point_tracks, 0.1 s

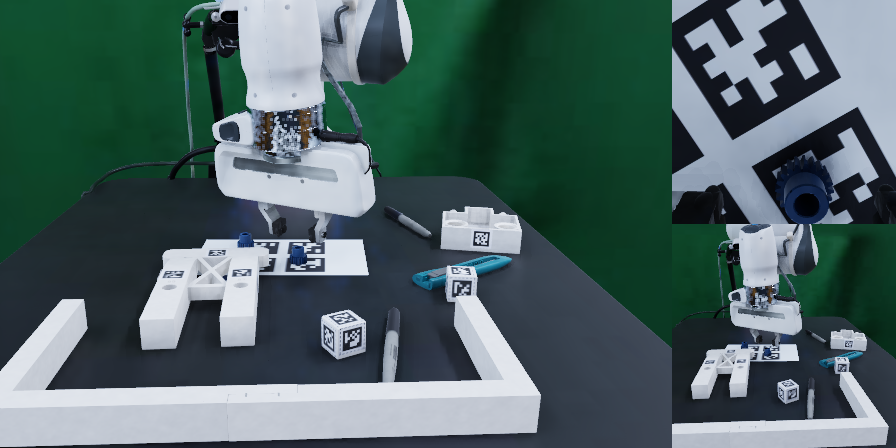R -47 5 771, 6 91 41, 87 15 -46, 43. Camera 279, 1 -95 -30
0: (288.0, 132.5, 0.721)
1: (275.7, 224.1, 0.786)
2: (319.5, 232.1, 0.757)

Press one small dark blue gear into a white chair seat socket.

0: (287.9, 148.4, 0.720)
1: (275.7, 238.7, 0.785)
2: (319.6, 247.4, 0.755)
